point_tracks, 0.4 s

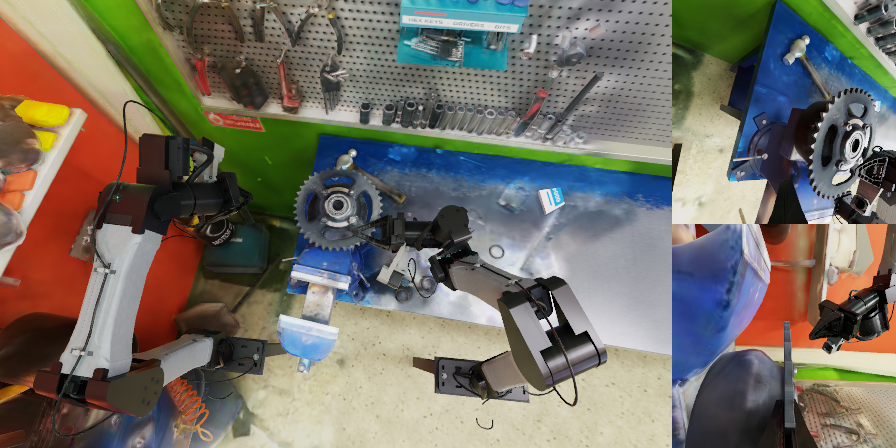R 49 18 719, -100 -3 5, -4 -28 -96, 6. L -177 -53 680, 51 -9 85, 80 -31 -51, 0. Camera 890, -4 -33 -94
0: (416.3, 234.3, 0.714)
1: (359.0, 234.2, 0.731)
2: (359.4, 231.1, 0.707)
10: (196.1, 199.2, 0.577)
11: (251.1, 195.8, 0.675)
12: (244.5, 199.2, 0.685)

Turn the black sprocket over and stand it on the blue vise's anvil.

0: (417.5, 235.3, 0.718)
1: (360.6, 235.4, 0.745)
2: (360.9, 229.9, 0.709)
10: (196.1, 199.1, 0.577)
11: (251.1, 195.6, 0.675)
12: (244.5, 199.1, 0.685)
